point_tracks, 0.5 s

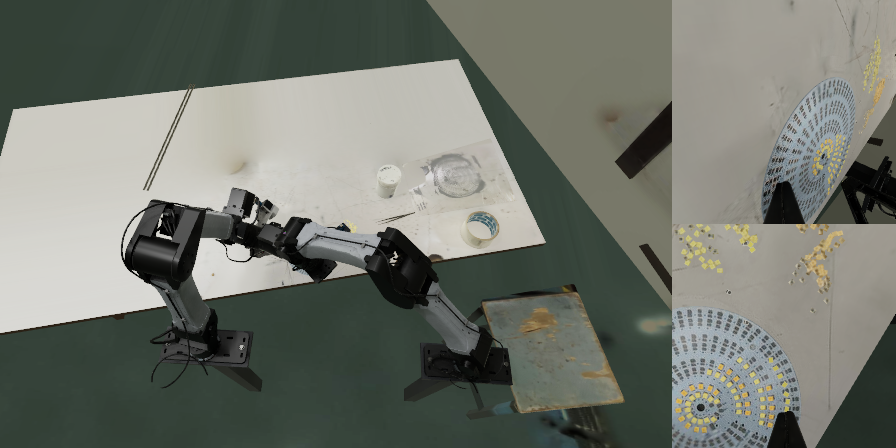R -32 108 1052, 27 24 93, 65 67 -36, 2. L -130 63 1087, 70 28 66, 71 -35 -61, 0. Camera 1000, 2 -48 -88
0: (308.6, 257.4, 0.940)
1: (321.4, 261.9, 1.056)
2: (326.6, 267.7, 1.048)
10: (251.1, 235.8, 1.009)
11: (290.6, 245.9, 1.081)
12: (285.9, 248.2, 1.093)

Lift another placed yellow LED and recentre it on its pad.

0: (308.6, 259.0, 0.945)
1: (321.4, 263.6, 1.060)
2: (326.2, 268.9, 1.053)
10: (251.0, 235.8, 1.009)
11: (290.5, 245.9, 1.081)
12: (285.8, 248.2, 1.093)
